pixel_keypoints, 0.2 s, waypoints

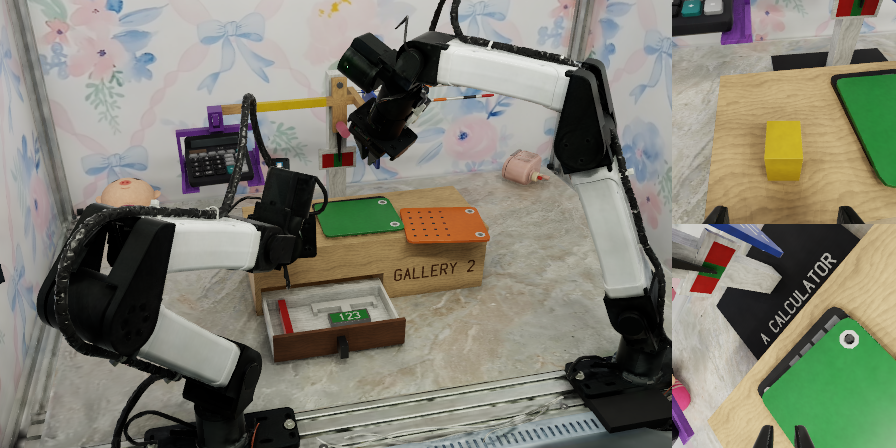R 58 -117 1158, -22 46 86, 71 68 -18, 11. L -86 13 1079, -7 -8 99, 100 -4 7, 53. Camera 701, 0 -87 -49

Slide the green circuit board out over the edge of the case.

R551345504525413494533425493 L446523500470510500423513500
